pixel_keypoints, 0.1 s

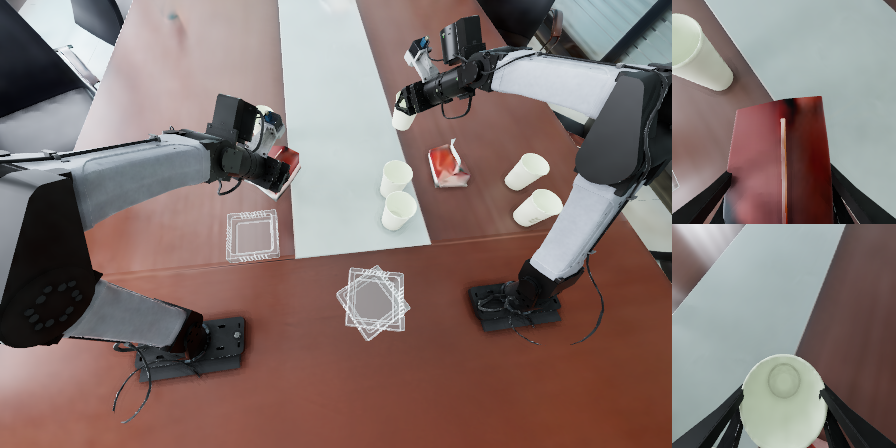R 196 -327 697, -38 -17 91, 85 -44 28, 69. L -154 -128 629, 20 -9 98, 89 44 -14, 79. Camera 597, 6 -44 -89

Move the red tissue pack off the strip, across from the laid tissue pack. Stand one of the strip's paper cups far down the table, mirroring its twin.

R614295523569324521591309518 L394407500439429501408407499
